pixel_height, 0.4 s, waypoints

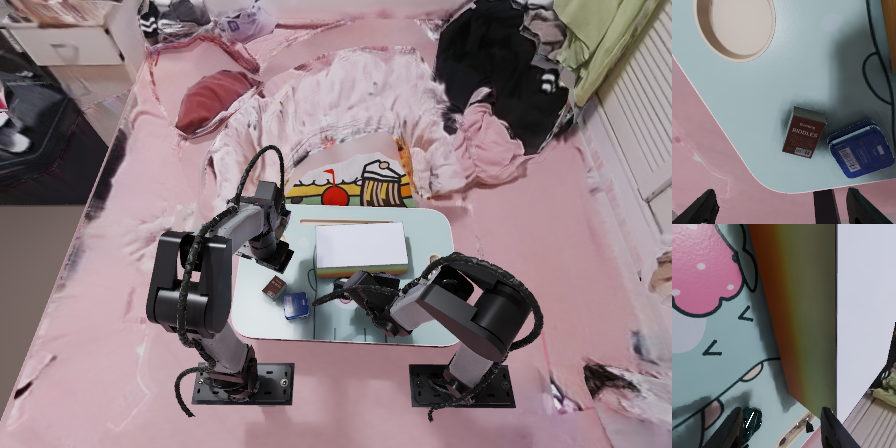R 92 927 350, 5 76 65, 16 -65 74, 50. L -188 870 388, -10 100 2, 92 10 -38, 82. Camera 995, -2 87 49, 100 2 0

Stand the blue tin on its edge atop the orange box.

R395293068483524526495 L275277106484538510501
